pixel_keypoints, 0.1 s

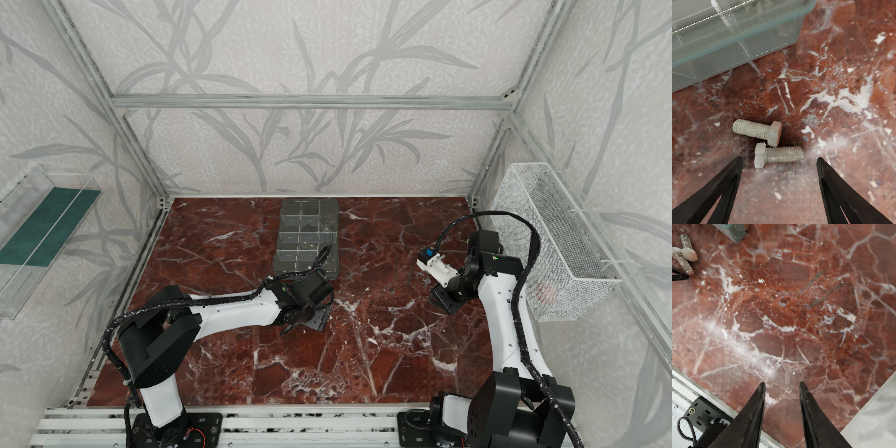R 248 179 806, -24 37 90, 78 -48 40, 32. L -66 244 913, 17 28 94, 92 28 -25, 72. Camera 888, 0 -64 -77

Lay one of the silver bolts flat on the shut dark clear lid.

R629593500592618498608598502 L465631518489642518464626514
